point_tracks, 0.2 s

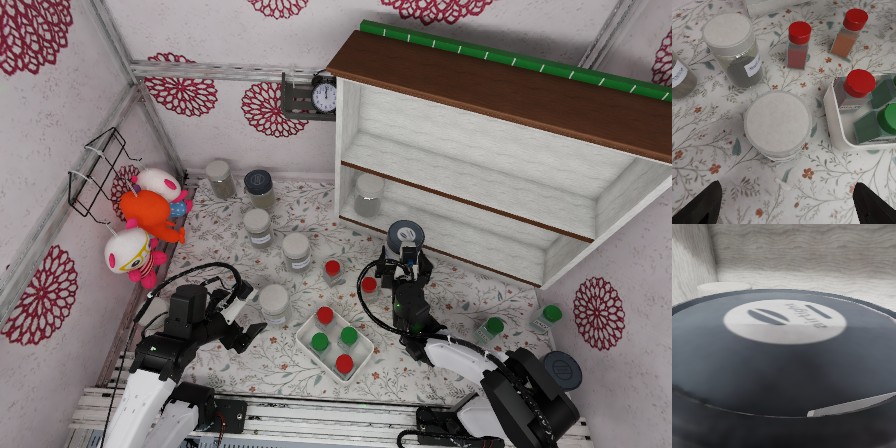R 165 70 899, 6 -79 62, 100 5 -4, 86. L -204 210 843, 51 -6 86, 71 60 -38, 92. Camera 982, 1 -57 -82
0: (404.3, 295.1, 0.825)
1: (380.6, 250.7, 0.901)
2: (422.9, 252.9, 0.897)
10: (207.8, 328.4, 0.740)
11: (264.4, 329.7, 0.822)
12: (235.3, 296.8, 0.865)

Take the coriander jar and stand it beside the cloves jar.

0: (404.1, 288.8, 0.833)
1: (385.5, 244.8, 0.910)
2: (422.6, 248.4, 0.904)
10: (211.8, 326.4, 0.753)
11: (266.9, 325.1, 0.838)
12: (235.6, 294.5, 0.878)
